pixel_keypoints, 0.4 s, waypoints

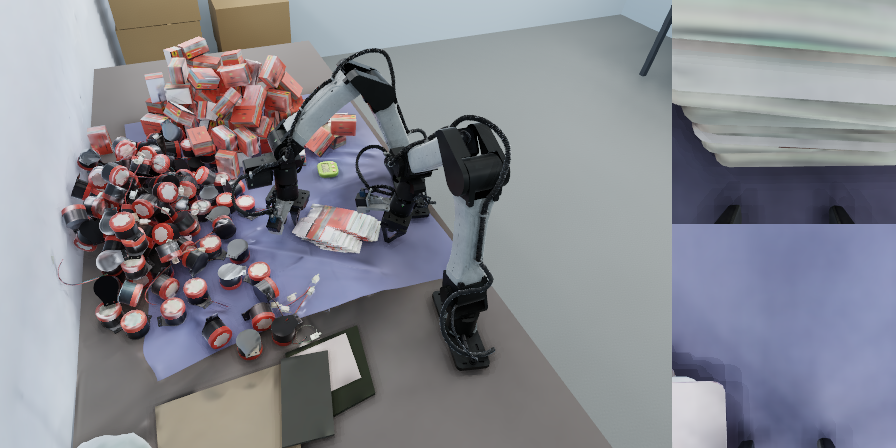R -124 -10 1280, 1 72 69, -96 -18 20, 27. L 141 24 1242, -21 68 70, 29 -64 71, 39. Camera 886, 0 -73 -69

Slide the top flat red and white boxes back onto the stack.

R455442498471498496445490500 L561462502551498505545523500
